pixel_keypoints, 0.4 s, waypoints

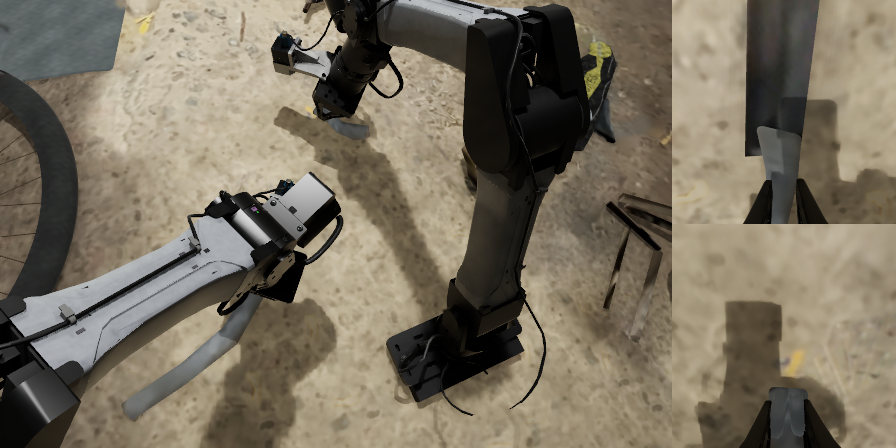R -16 -190 821, -35 29 89, 34 -84 41, 23. L -102 71 699, -11 22 97, 94 33 3, 19. Camera 715, 16 -37 -91

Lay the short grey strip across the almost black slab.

R518266500487341501494316499 L424554499439580499416567499
